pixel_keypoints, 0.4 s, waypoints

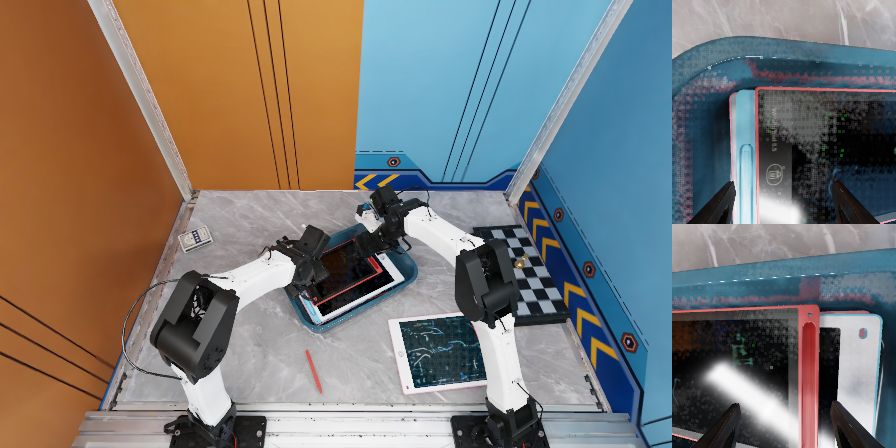R 88 81 990, -38 45 81, 84 -20 51, 67. L -78 152 933, 3 28 96, 84 -53 13, 70. Camera 875, 0 -64 -77

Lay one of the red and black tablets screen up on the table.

R548521521515552517540540521 L468579523488572520459601521
